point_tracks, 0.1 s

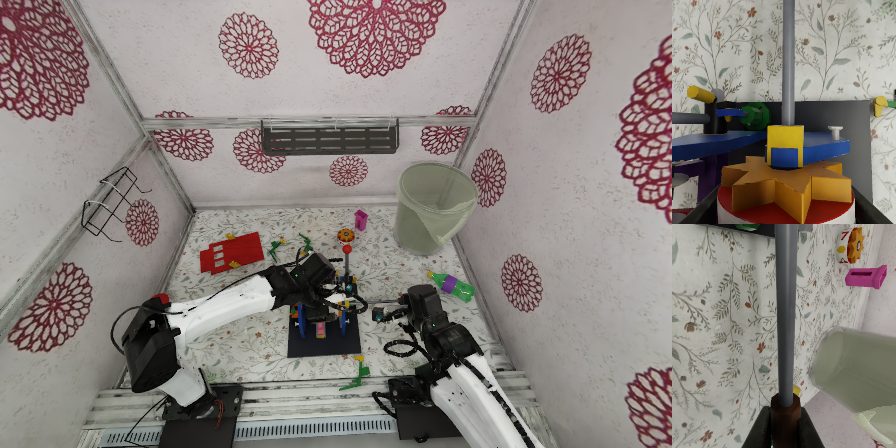R 204 227 774, -8 -7 99, -4 -100 -7, 17. L -11 232 767, 48 44 76, 5 85 -52, 72. Camera 884, 0 -65 -76
0: (421.7, 318.9, 0.655)
1: (405.5, 307.5, 0.776)
2: (405.2, 295.3, 0.773)
10: (309.3, 294.2, 0.676)
11: (332.9, 320.3, 0.743)
12: (331.5, 288.4, 0.791)

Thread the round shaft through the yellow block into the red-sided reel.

0: (418.9, 318.8, 0.656)
1: (402.5, 306.9, 0.776)
2: (402.4, 295.8, 0.774)
10: (310.5, 294.1, 0.676)
11: (334.2, 319.6, 0.744)
12: (332.8, 288.9, 0.790)
